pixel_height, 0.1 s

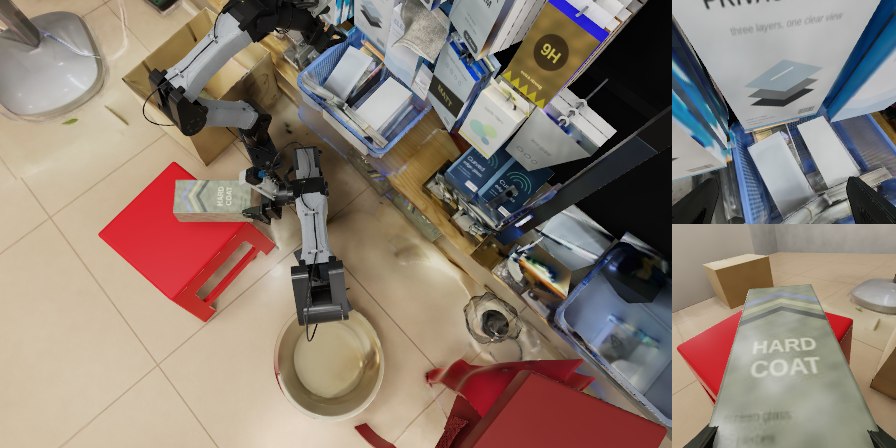R -222 958 343, -97 25 -3, 0 10 99, 74. L -5 850 752, 74 57 34, 43 -2 -90, 92. Camera 1304, 0 96 28, 100 0 0

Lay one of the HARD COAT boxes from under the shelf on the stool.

R227203375502481511460 L334024455500500500500
